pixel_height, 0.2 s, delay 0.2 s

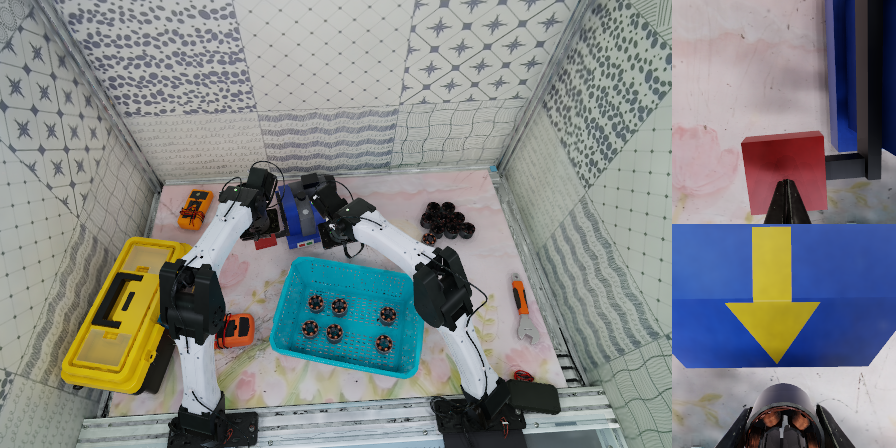R -9 901 560, -11 91 39, 96 0 27, 43. L -211 880 562, -7 95 29, 98 1 19, 2. Camera 995, -1 83 56, 100 1 0

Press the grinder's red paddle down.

R333233084501499501489 L263232116500500500499
